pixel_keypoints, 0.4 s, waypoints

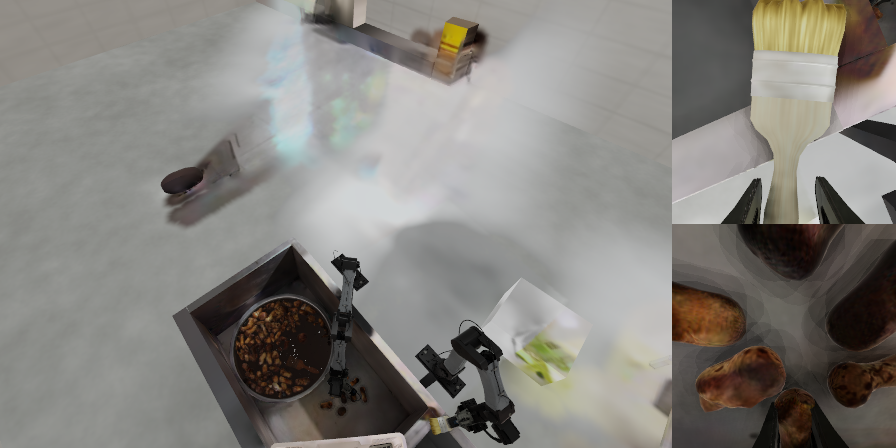R 9 830 1662, -1 59 80, -62 63 -47, 21. L 484 759 1222, -33 62 71, -27 -78 56, 39. Camera 1447, 0 -60 -80

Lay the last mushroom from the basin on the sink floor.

R502728492505729494498742489 L644782500622784494625797506
